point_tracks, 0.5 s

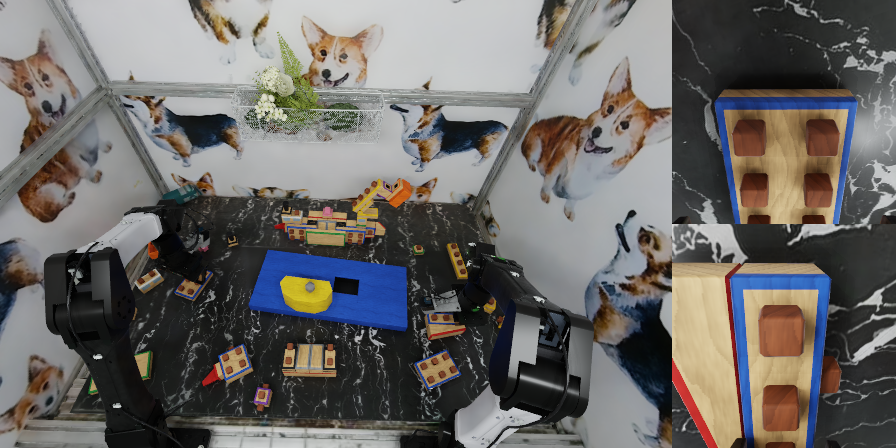R 324 246 798, 0 64 77, 1 -77 64, 34. L -419 147 855, -2 66 76, 94 26 -20, 83. Camera 803, 2 -65 -76
0: (473.4, 295.9, 0.706)
1: (459.9, 326.3, 0.781)
2: (454.9, 306.5, 0.815)
10: (172.8, 250.8, 0.764)
11: (204.7, 280.9, 0.845)
12: (174.1, 270.2, 0.865)

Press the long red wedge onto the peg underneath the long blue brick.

0: (473.8, 295.9, 0.705)
1: (461.1, 326.9, 0.779)
2: (455.9, 306.7, 0.814)
10: (177.6, 257.1, 0.788)
11: (208.3, 286.0, 0.868)
12: (178.2, 275.5, 0.889)
